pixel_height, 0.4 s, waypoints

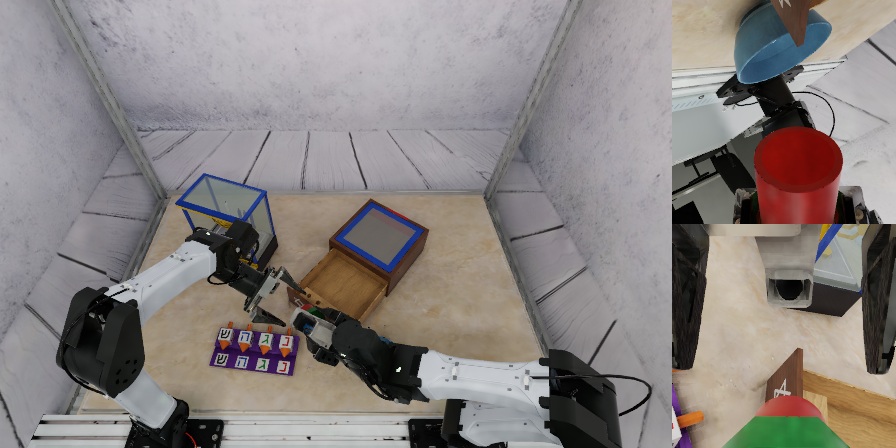R -49 706 333, -62 38 68, 52 -45 73, 47. L -100 703 362, 82 49 -30, 54 -48 69, 79. Camera 879, 0 76 65, 100 0 0

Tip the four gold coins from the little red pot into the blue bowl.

R313319177500500502456 L301309163499499498501
